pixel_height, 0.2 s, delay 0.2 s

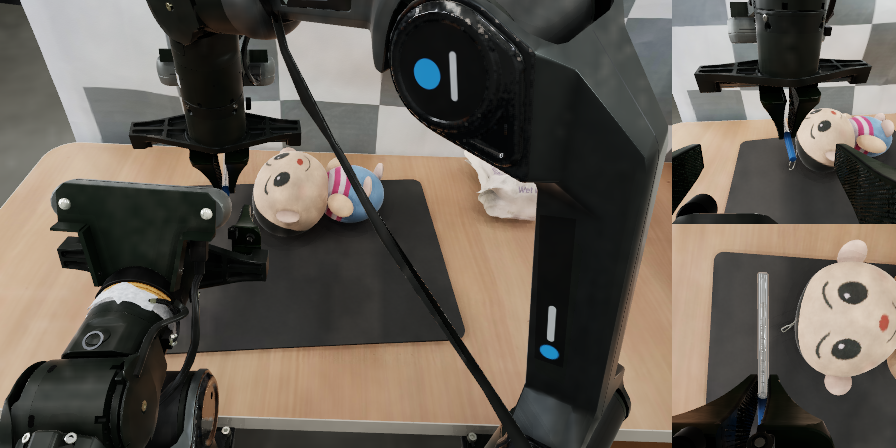R -122 344 429, -8 98 16, 99 5 13, 7. L -137 314 338, 1 21 98, 100 6 -2, 100. Camera 467, 1 69 72, 100 -1 0

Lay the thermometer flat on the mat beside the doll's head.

R190196098496528507493 L189215153500500500500
